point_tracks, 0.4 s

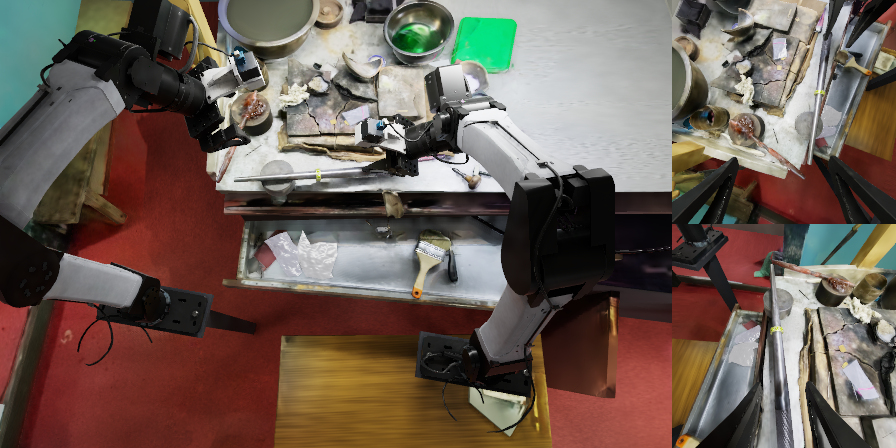R 62 -130 766, -77 14 63, -2 -98 20, 46. L -174 -187 688, 46 4 88, 33 92 -22, 95. Camera 792, 0 -30 -95
0: (424.5, 139.9, 0.691)
1: (368.9, 173.4, 0.759)
2: (367.6, 140.9, 0.772)
10: (179.9, 93.2, 0.582)
11: (245.2, 145.2, 0.676)
12: (227.1, 88.6, 0.701)

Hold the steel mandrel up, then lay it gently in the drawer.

0: (415.8, 137.5, 0.699)
1: (361.7, 174.0, 0.762)
2: (357.5, 142.1, 0.775)
10: (187.5, 92.7, 0.586)
11: (251.3, 146.8, 0.676)
12: (237.4, 89.4, 0.703)
